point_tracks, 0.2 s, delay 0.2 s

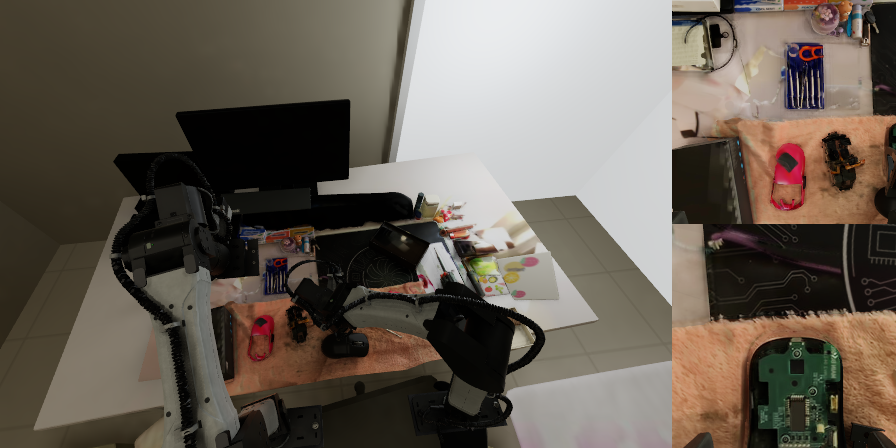R 2 230 790, 2 20 98, 100 -5 -1, 72. L -214 78 585, -3 19 98, 100 -8 5, 94. Camera 804, -2 -62 -79
0: (335.8, 312.0, 0.673)
1: (319.7, 308.5, 0.791)
2: (353.4, 306.9, 0.790)
10: (206.5, 257.9, 0.468)
11: (259.0, 259.8, 0.588)
12: (202.2, 264.8, 0.583)

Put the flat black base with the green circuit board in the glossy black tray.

0: (334.4, 311.3, 0.674)
1: (318.9, 305.4, 0.793)
2: (352.2, 304.9, 0.792)
